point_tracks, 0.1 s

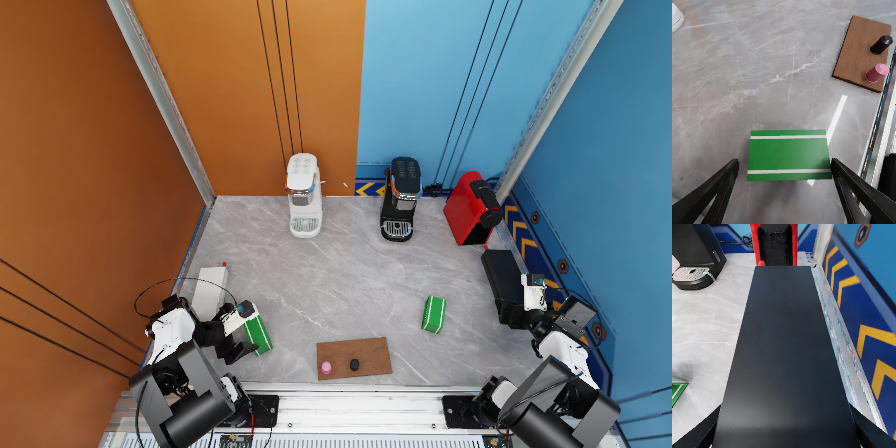R 500 222 845, 2 -20 98, 100 3 -1, 81. L -239 294 814, 59 24 77, 47 67 -57, 95. Camera 877, 0 -64 -76
0: (540.3, 325.1, 0.728)
1: (494.8, 301.9, 0.846)
2: (530.7, 303.0, 0.844)
10: (207.9, 333.8, 0.722)
11: (255.2, 351.0, 0.782)
12: (242.3, 314.0, 0.847)

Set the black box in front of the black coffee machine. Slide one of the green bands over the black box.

0: (540.4, 324.9, 0.728)
1: (502.2, 302.1, 0.846)
2: (523.3, 302.7, 0.845)
10: (210.8, 337.6, 0.732)
11: (257.6, 353.7, 0.792)
12: (244.1, 317.2, 0.857)
